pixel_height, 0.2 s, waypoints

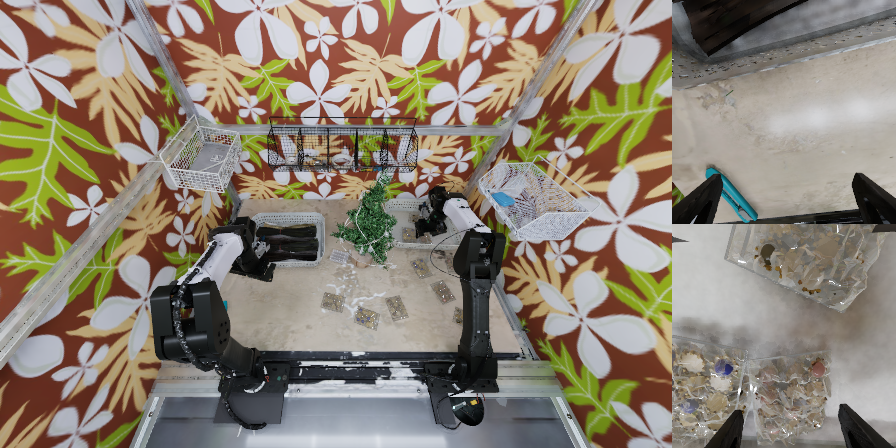R 398 768 562, 1 99 10, 99 -2 14, 70. L -275 700 334, -2 100 2, 97 3 -24, 90. Camera 800, 0 78 63, 100 0 0

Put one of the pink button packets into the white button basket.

R424238010496502501501 L258277098497501498501
